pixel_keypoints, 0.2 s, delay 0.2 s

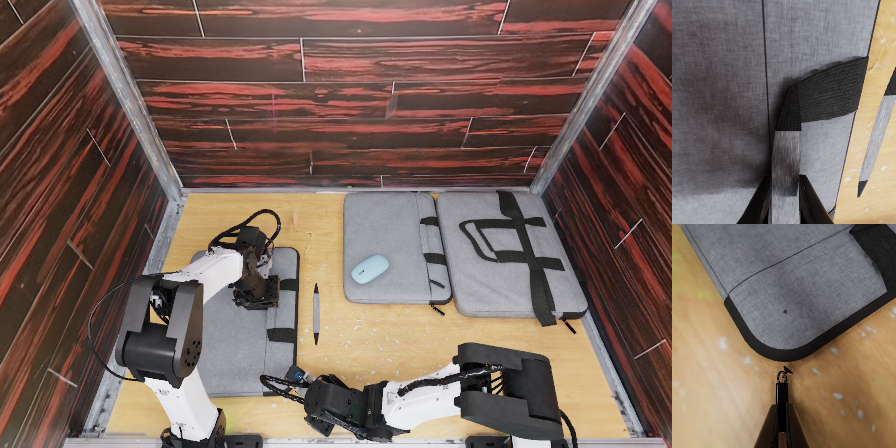R -60 379 835, -57 19 80, 50 -69 52, 8. L -162 198 947, 23 55 80, 97 -17 -16, 18. Camera 905, -1 -63 -78

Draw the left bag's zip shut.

R480811462451789477457776471 L415588503438619504431620501
